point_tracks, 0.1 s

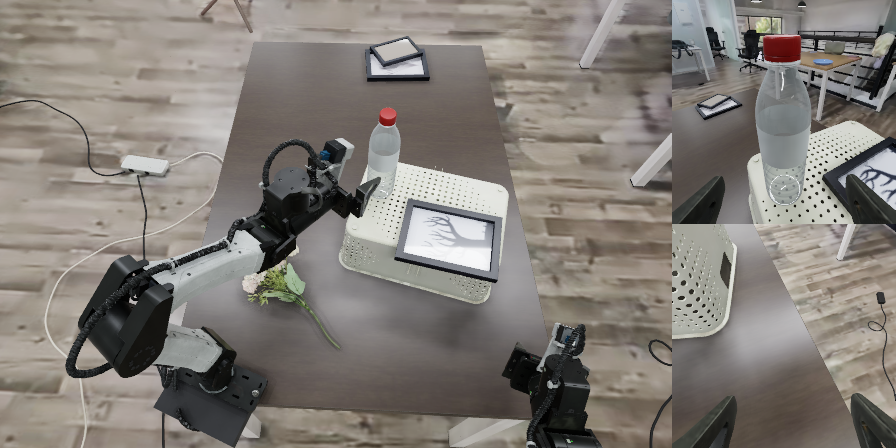R 394 254 830, 32 -31 90, 93 31 -22, 80. L 42 -105 835, 69 -56 46, 72 57 -39, 89. Camera 929, -1 -55 -84
0: (547.9, 397.0, 0.723)
1: (513.8, 345.9, 0.842)
2: (567.1, 365.4, 0.819)
10: (313.5, 203.0, 0.779)
11: (379.0, 184.8, 0.813)
12: (337.2, 155.4, 0.856)

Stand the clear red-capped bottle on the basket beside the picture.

done
